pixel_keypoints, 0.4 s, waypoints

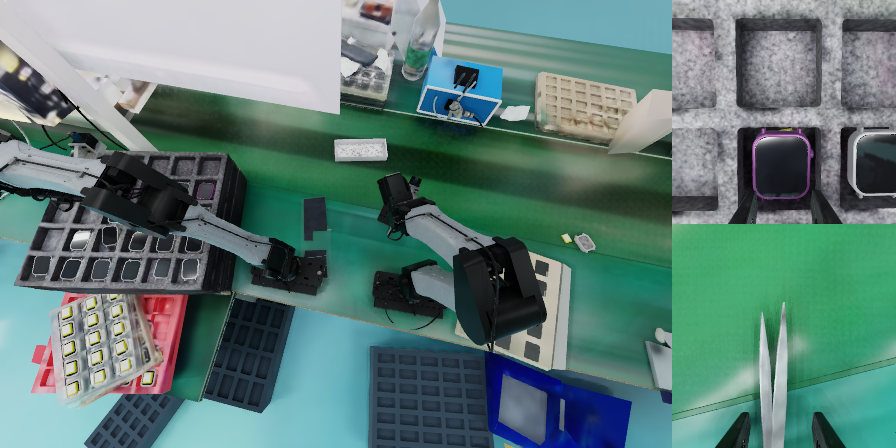R 188 -20 807, 20 -2 98, 89 42 -17, 41. L -543 -83 663, 2 -3 100, 100 2 -2, 35. Camera 765, 0 -35 -94

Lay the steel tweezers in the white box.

R563489500554484499568493503 L237446517294453514275453513
